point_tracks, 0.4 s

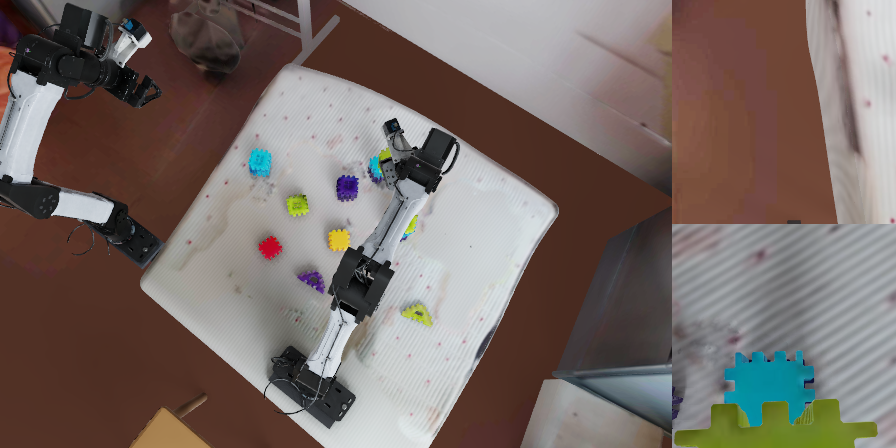R 136 -147 1185, -24 -29 93, 91 -39 12, 49. L -419 -305 1064, 29 -10 95, 80 57 -19, 94. Camera 1234, 0 -31 -95
0: (412.4, 172.1, 1.074)
1: (380.0, 167.9, 1.181)
2: (406.1, 157.0, 1.189)
10: (98.4, 70.7, 0.950)
11: (159.9, 95.5, 1.053)
12: (121.1, 67.9, 1.074)

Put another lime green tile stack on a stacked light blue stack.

0: (411.4, 171.3, 1.076)
1: (380.9, 164.9, 1.182)
2: (400.3, 156.5, 1.189)
10: (98.4, 70.6, 0.949)
11: (159.9, 95.5, 1.053)
12: (121.1, 67.8, 1.074)
